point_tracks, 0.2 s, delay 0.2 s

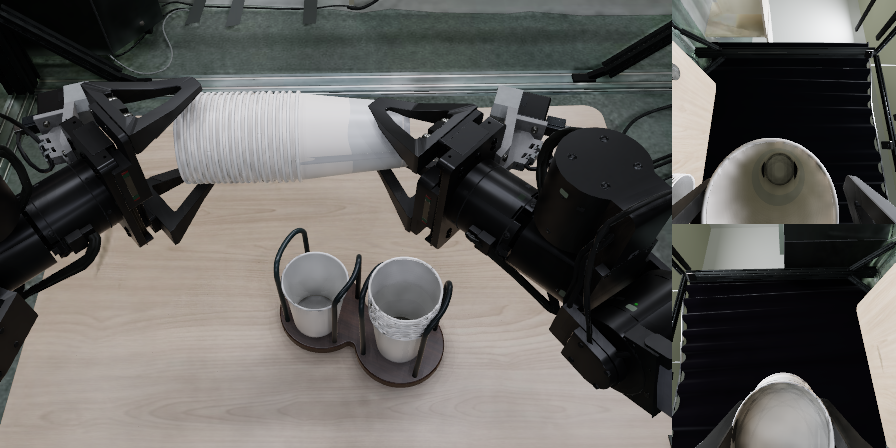R 41 -75 526, -71 -57 43, 3 58 82, 51. L -116 -76 524, 75 -55 36, -3 -57 -82, 91. Camera 718, -3 -56 -83
0: (503.6, 214.8, 0.475)
1: (386.9, 102.6, 0.497)
2: (384.0, 162.0, 0.555)
10: (64.2, 212.1, 0.481)
11: (179.9, 82.2, 0.478)
12: (208.5, 174.9, 0.569)

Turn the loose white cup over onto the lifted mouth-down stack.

0: (566.5, 201.3, 0.462)
1: (430.3, 106.9, 0.493)
2: (435.4, 160.3, 0.547)
10: (68.2, 211.2, 0.495)
11: (192.6, 98.5, 0.481)
12: (213.3, 178.6, 0.579)
